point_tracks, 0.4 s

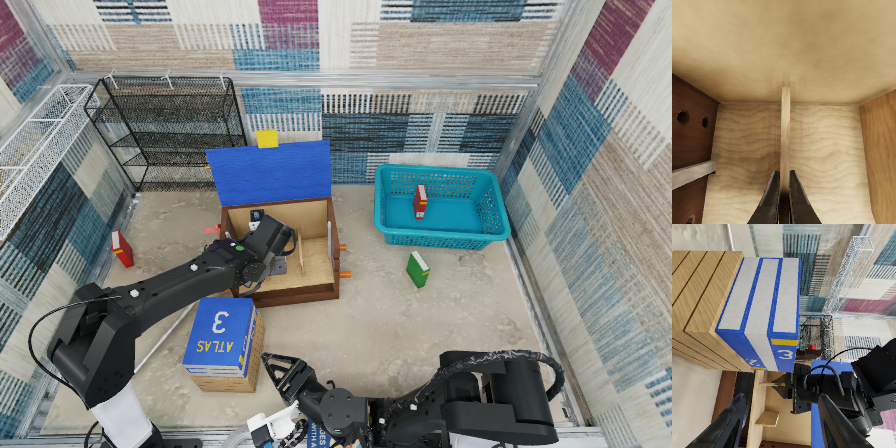R -124 266 714, -80 -42 43, -6 -66 -75, 54. L -166 83 905, -6 1 100, 99 -11 7, 6. Camera 876, 0 -63 -78
0: (320.1, 404.3, 0.662)
1: (274.4, 371.7, 0.742)
2: (266.9, 356.7, 0.686)
10: (260.1, 263.5, 0.785)
11: (272.4, 258.1, 0.906)
12: (261.5, 259.4, 0.904)

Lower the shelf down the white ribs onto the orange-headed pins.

0: (320.0, 404.2, 0.662)
1: (274.2, 371.7, 0.742)
2: (266.7, 356.7, 0.686)
10: (261.4, 266.0, 0.796)
11: (271.2, 261.1, 0.916)
12: (262.9, 262.0, 0.915)
